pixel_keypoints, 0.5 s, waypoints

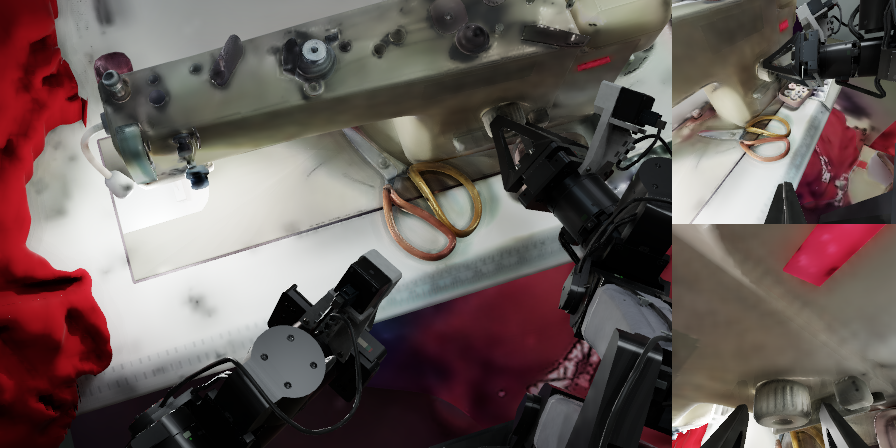R 187 -97 946, -50 -72 49, 65 6 76, 54. L 38 63 844, 62 -51 59, 73 66 -19, 0. Camera 989, 0 -29 -96

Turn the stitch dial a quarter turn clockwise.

R804516444702378443740389450 L457720500
